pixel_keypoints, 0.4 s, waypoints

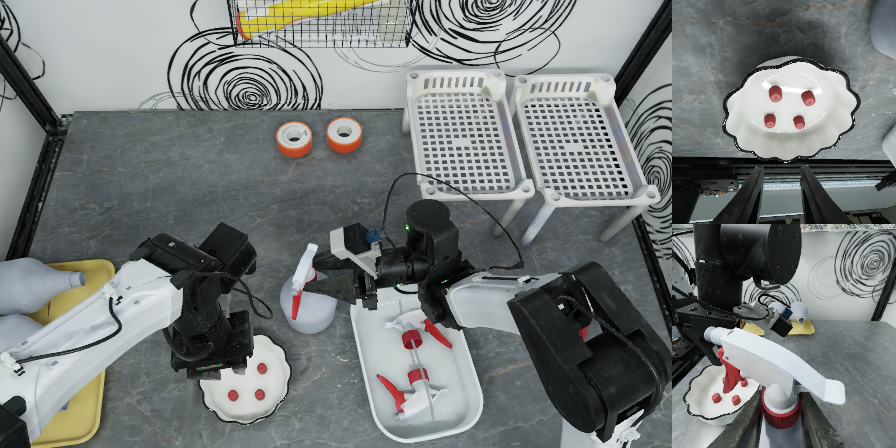R -37 74 760, -99 13 4, -9 -86 51, 31. L -151 204 743, 11 67 74, 98 -19 3, 32. Camera 845, 0 -50 -87

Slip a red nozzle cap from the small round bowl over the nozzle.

R557561500476598502474556498 L369656506405724501372733497
